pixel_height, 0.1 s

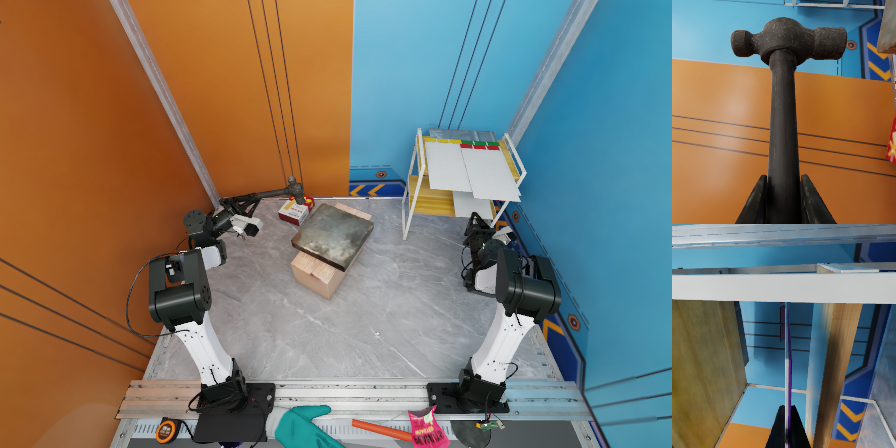R 451 698 603, 12 -14 98, 2 99 14, 2. L -261 609 605, 72 -15 67, 16 99 4, 21. Camera 879, -1 77 63, 100 1 0

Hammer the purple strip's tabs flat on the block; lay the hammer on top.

R475215186502500499498 L255198270500500500479
